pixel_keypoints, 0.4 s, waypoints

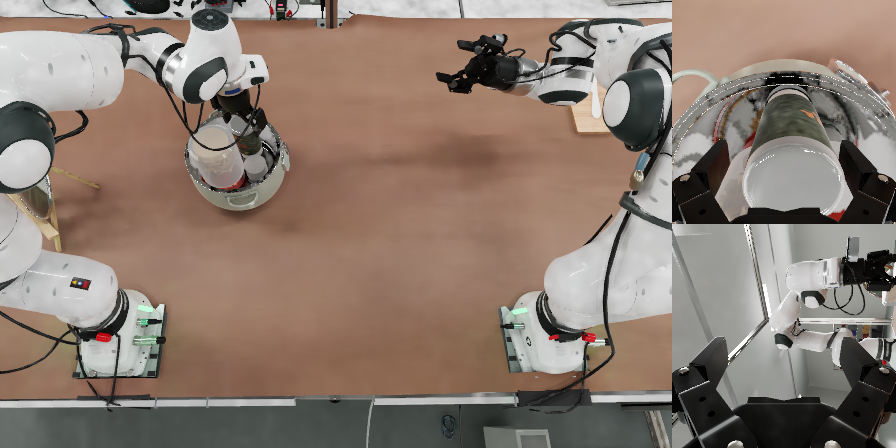R 254 -372 1031, -94 -7 -35, -33 50 80, 88. L -240 -252 1178, 0 39 92, 89 42 -18, 88. Camera 1148, 0 -39 -92

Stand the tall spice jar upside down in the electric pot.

R653271500624226497597286502 L388275412420340420380312422
